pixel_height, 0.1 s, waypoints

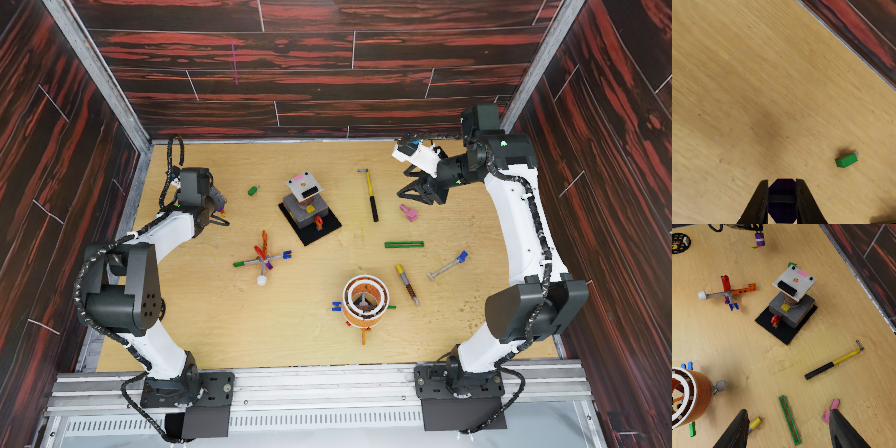R 156 634 468, -67 69 26, 33 -4 94, 52. L -334 841 563, -18 71 68, 77 -33 55, 21. Camera 936, 1 86 50, 100 -1 0

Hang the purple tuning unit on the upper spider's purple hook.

R392176319513481509501 L216181142516512499479
